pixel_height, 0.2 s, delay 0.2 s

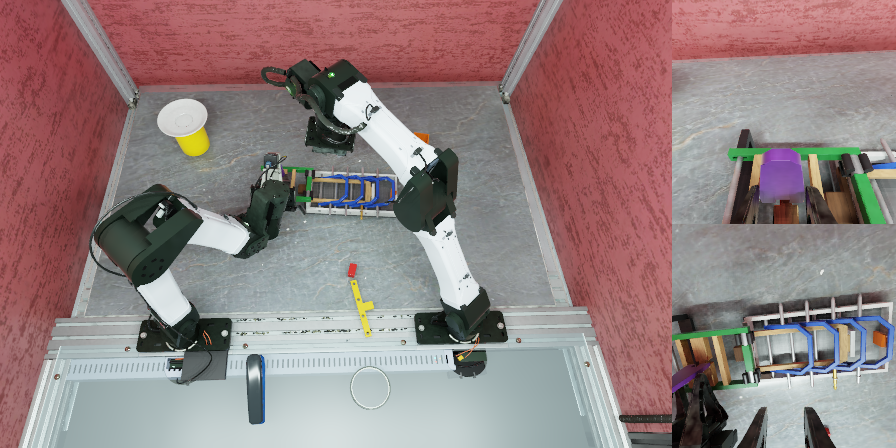R -6 732 559, 2 98 20, 99 1 -16, 26. L -137 824 551, 4 36 93, 100 1 -5, 30. Camera 917, 0 89 46, 100 0 0

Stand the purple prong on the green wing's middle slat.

R332152185500500500501 L280178093501501499470
